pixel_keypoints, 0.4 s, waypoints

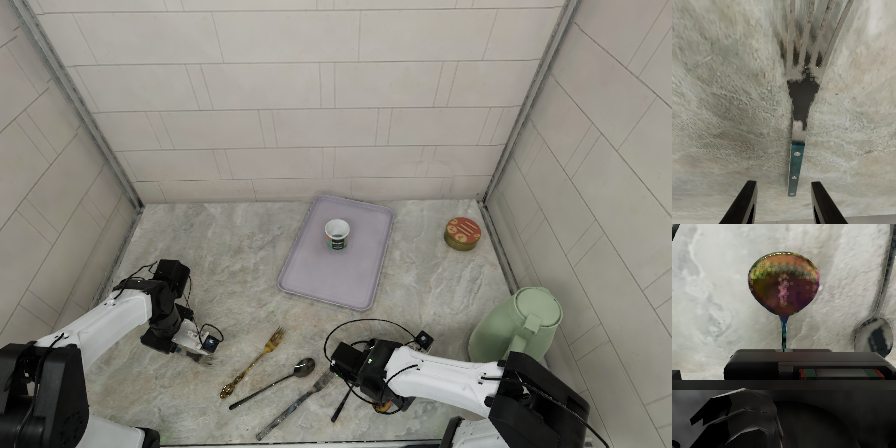R 147 341 818, 36 30 88, -71 -52 47, 3. L -381 270 870, -19 57 80, -32 74 -60, 37. Camera 889, 0 -65 -76

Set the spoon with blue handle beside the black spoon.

R553735500569733502563725498 L327648493329692492342663489
